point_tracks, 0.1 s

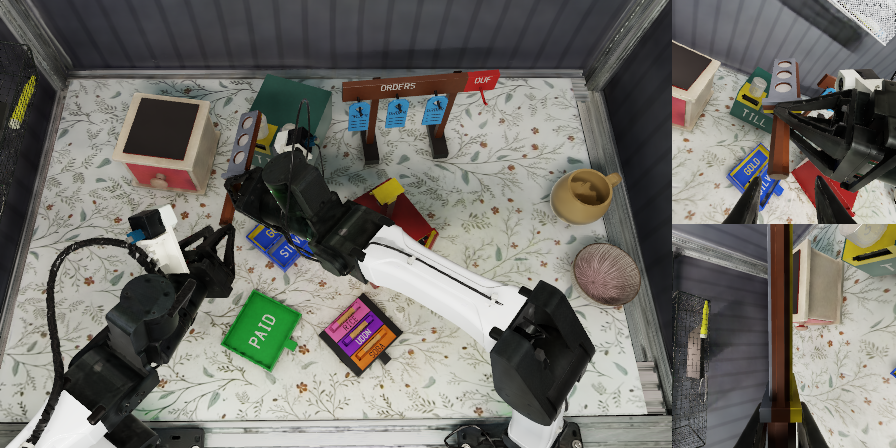R -149 -55 787, -72 -30 63, 52 36 77, 18. L -170 15 743, 30 -73 62, 86 -8 -50, 35. Camera 928, 1 -40 -92
0: (290.2, 210.0, 0.712)
1: (229.0, 182.6, 0.772)
2: (245.6, 193.0, 0.802)
10: (176.2, 303.4, 0.669)
11: (231.6, 233.3, 0.730)
12: (202.9, 235.9, 0.757)

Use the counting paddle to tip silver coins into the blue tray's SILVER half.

0: (291.4, 209.9, 0.712)
1: (234.2, 185.0, 0.779)
2: (243.0, 190.5, 0.795)
10: (177.5, 299.3, 0.684)
11: (233.0, 231.9, 0.745)
12: (204.6, 234.1, 0.773)
